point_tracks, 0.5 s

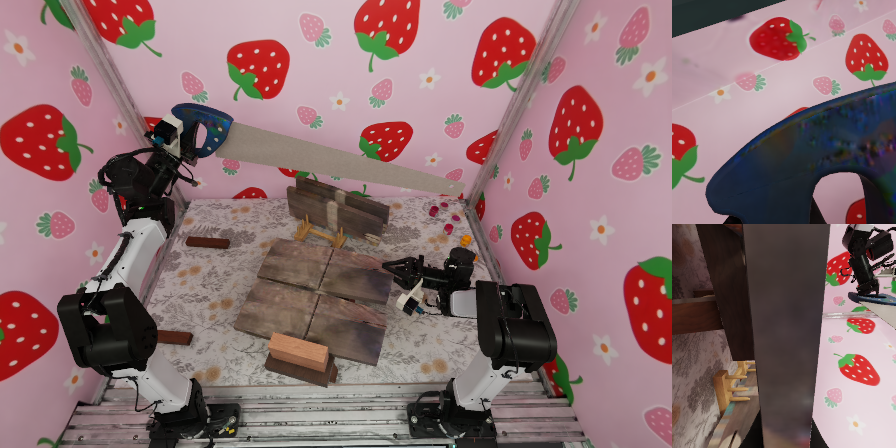R 138 122 822, -97 -18 18, 0 -70 -72, 20. L -325 -233 673, 41 -89 19, 84 45 29, 27. Camera 871, 0 -66 -75
0: (431.9, 278.2, 0.800)
1: (386.0, 273.0, 0.836)
2: (387.7, 264.4, 0.807)
10: (162.2, 165.4, 0.650)
11: (200.4, 125.2, 0.680)
12: (179.5, 113.5, 0.666)

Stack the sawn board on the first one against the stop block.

0: (435.4, 302.0, 0.730)
1: (385.5, 293.0, 0.757)
2: (386.5, 289.3, 0.741)
10: (161.7, 165.2, 0.648)
11: (194.1, 121.4, 0.673)
12: (185.2, 116.5, 0.668)
